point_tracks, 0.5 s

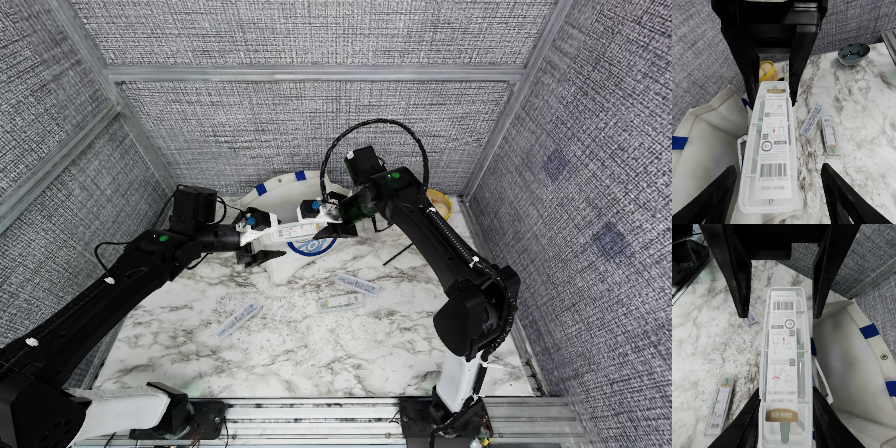R -47 10 657, -76 37 54, -22 -92 32, 40. L -137 32 639, 81 2 58, 21 92 -33, 74. Camera 795, 0 -64 -77
0: (356.4, 207.9, 0.592)
1: (318.9, 239.9, 0.647)
2: (314.0, 216.5, 0.667)
10: (222.9, 238.3, 0.570)
11: (280.3, 257.0, 0.624)
12: (274.4, 219.0, 0.655)

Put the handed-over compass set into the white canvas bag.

0: (356.0, 207.2, 0.590)
1: (316.0, 231.1, 0.649)
2: (314.3, 223.3, 0.656)
10: (229.1, 231.9, 0.579)
11: (283.6, 237.6, 0.642)
12: (280.8, 222.5, 0.653)
